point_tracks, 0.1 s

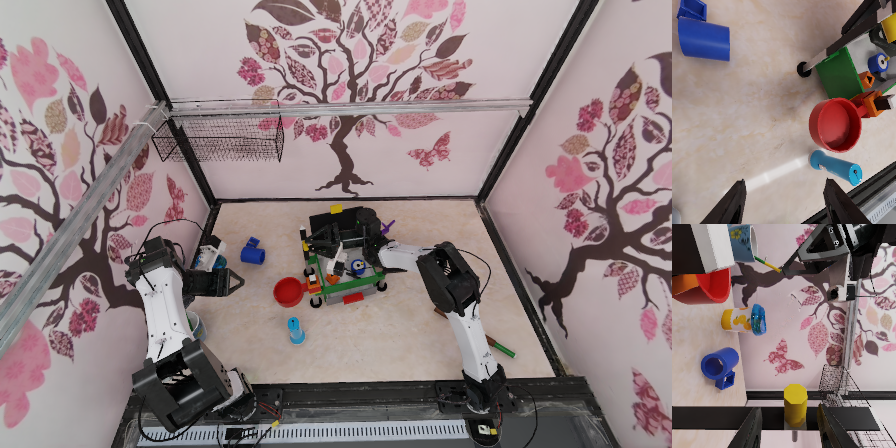R -76 62 860, -99 13 -6, -4 -64 -77, 42. L -280 157 763, 46 19 87, 89 -10 -45, 55. Camera 888, -1 -64 -77
0: (350.0, 239.2, 0.867)
1: (311.8, 250.4, 0.884)
2: (309.6, 238.3, 0.836)
10: (190.9, 282.1, 0.659)
11: (241.7, 282.6, 0.746)
12: (221.5, 282.7, 0.779)

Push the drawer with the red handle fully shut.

0: (360.5, 235.8, 0.851)
1: (321.4, 247.5, 0.869)
2: (319.6, 234.8, 0.820)
10: (190.9, 282.2, 0.659)
11: (241.6, 282.7, 0.746)
12: (221.5, 282.8, 0.779)
